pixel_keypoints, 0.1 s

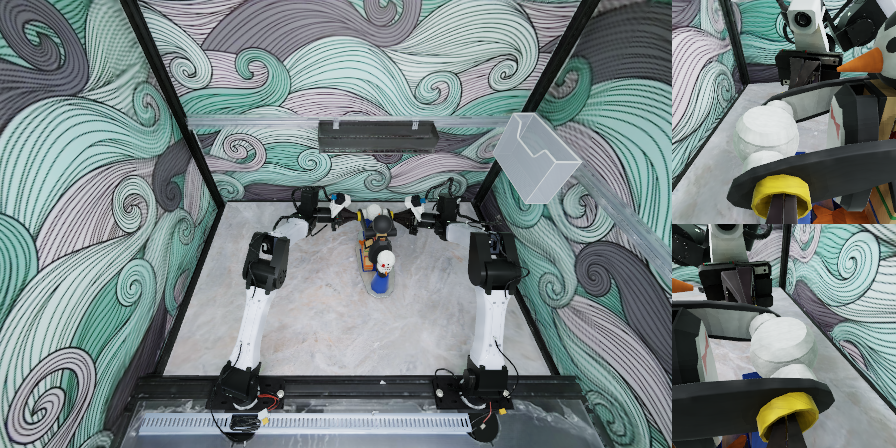R 210 -27 996, -95 -12 30, 28 -77 57, 0. L 71 -27 990, 98 1 19, 11 81 -57, 0. Camera 869, 0 -66 -75

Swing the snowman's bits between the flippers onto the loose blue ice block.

R591495498557492497558486497 L488489506521493505520488505
